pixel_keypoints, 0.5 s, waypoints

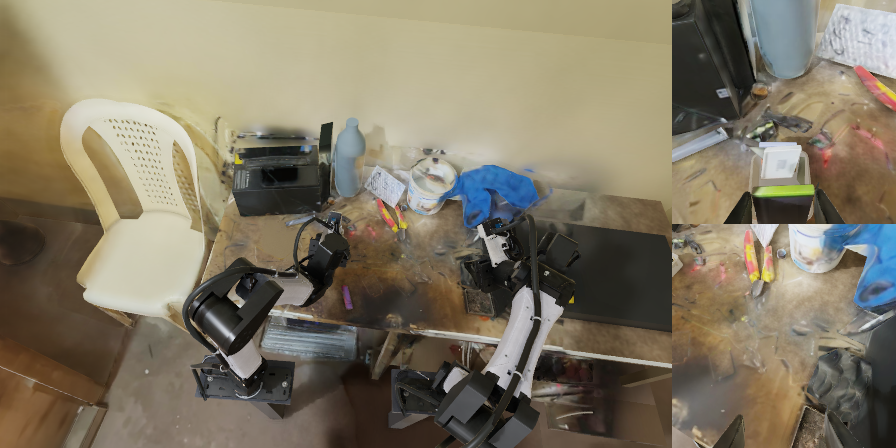R 321 87 866, -25 -16 95, 94 -27 20, 44. L -7 32 1032, 15 -50 86, 98 19 -6, 35. Camera 970, 2 -53 -85

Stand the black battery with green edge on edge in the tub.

R677580500 L491552532507512523490507522
